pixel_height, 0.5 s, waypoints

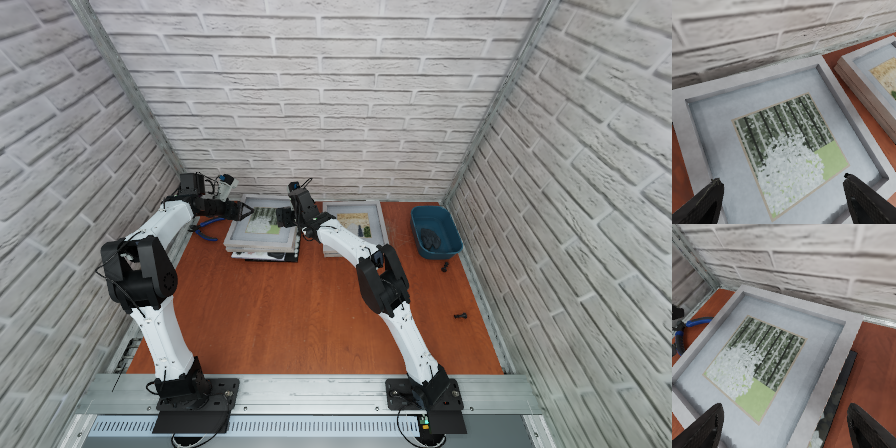R -167 647 581, -52 52 67, 85 26 46, 87. L -340 645 597, 50 64 58, 85 -23 -48, 83. Camera 802, 1 78 63, 100 -1 0

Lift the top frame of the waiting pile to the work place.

R290218121493507496499 L234215126490501501499
